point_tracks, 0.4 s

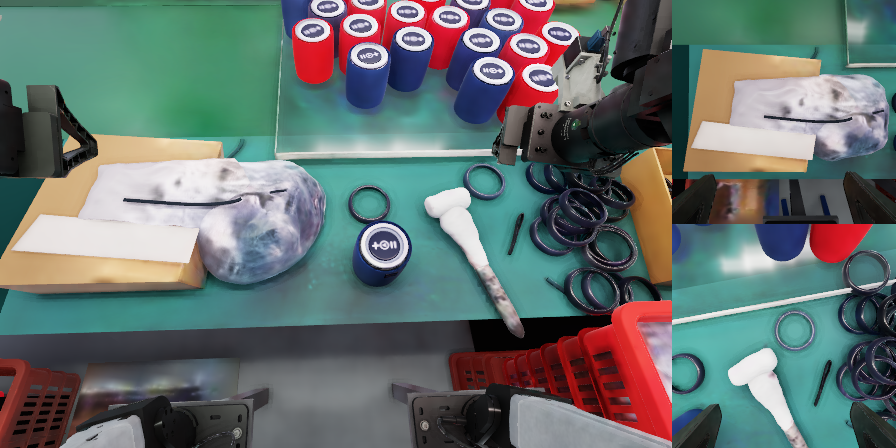R 270 -99 446, 3 -4 100, 99 14 -3, 92. L -279 -71 299, -4 -7 100, 100 -3 4, 92. Camera 555, 2 -40 -92
0: (600.0, 129.9, 0.326)
1: (491.1, 146.7, 0.447)
2: (573.1, 157.3, 0.444)
10: (-158.1, 110.5, 0.179)
11: (96.8, 145.9, 0.301)
12: (-28.8, 148.2, 0.297)

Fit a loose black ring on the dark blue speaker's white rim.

0: (543.1, 141.3, 0.426)
1: (473.4, 150.9, 0.552)
2: (540.6, 169.4, 0.539)
